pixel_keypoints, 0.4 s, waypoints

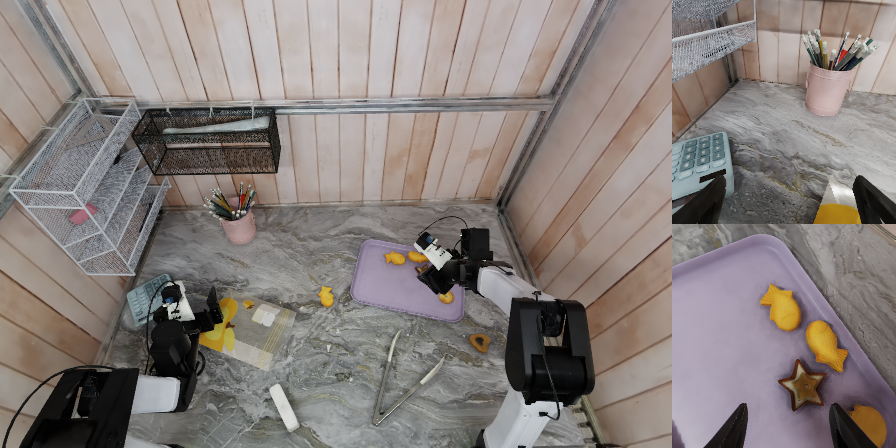R 248 124 962, -37 8 93, 72 -61 34, 58. L -348 176 875, -16 -63 76, 98 -18 6, 93. Camera 894, -2 -64 -77

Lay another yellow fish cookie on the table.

R594511579561549545567512562 L351671500
